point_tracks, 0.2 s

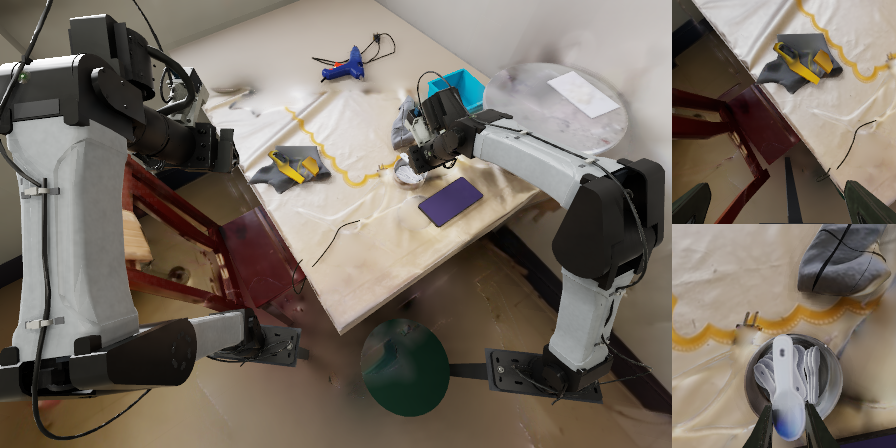R 211 -162 732, -15 1 99, 92 -37 14, 25. L -221 -115 486, 9 -1 100, 100 5 -8, 92. Camera 675, -5 -46 -89
0: (439.5, 150.0, 0.613)
1: (408.6, 165.5, 0.729)
2: (423.4, 159.7, 0.735)
10: (160.9, 138.1, 0.366)
11: (240.8, 159.5, 0.481)
12: (179.5, 157.5, 0.490)

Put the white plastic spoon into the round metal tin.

0: (439.5, 150.5, 0.615)
1: (410.5, 165.2, 0.731)
2: (422.0, 160.9, 0.736)
10: (160.9, 138.0, 0.366)
11: (240.8, 159.3, 0.481)
12: (179.5, 157.3, 0.490)
